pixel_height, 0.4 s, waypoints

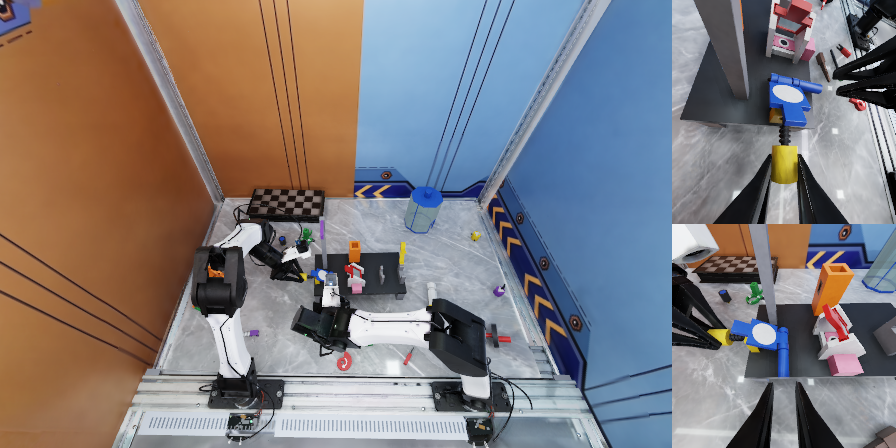R -19 793 376, -1 53 85, 100 0 2, 22. L -124 809 452, 71 68 -20, 2 -31 -95, 24. Camera 897, -1 77 64, 100 1 0

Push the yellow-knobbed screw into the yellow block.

R332296103499499500499 L304277088500500499476
